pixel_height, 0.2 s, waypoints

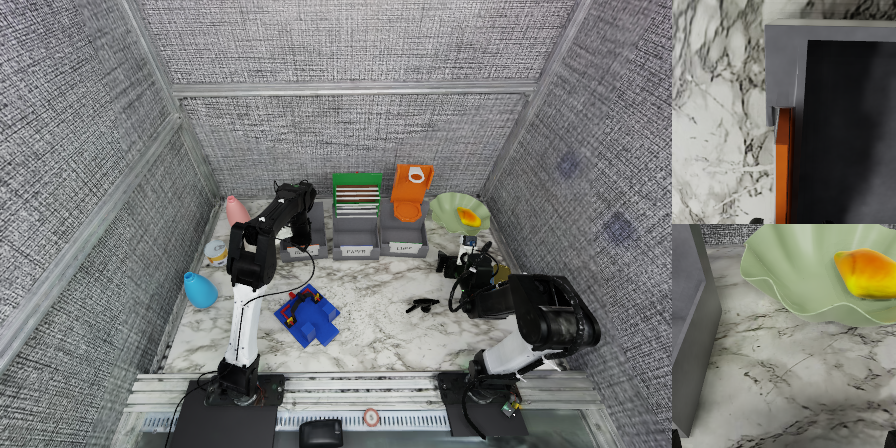R 386 772 534, 9 37 92, 100 0 -10, 93. L -126 780 584, 1 100 -1, -11 1 99, 26. Camera 856, -1 75 66, 100 2 0

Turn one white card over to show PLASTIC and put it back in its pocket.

R455255084 L304246078500501500499
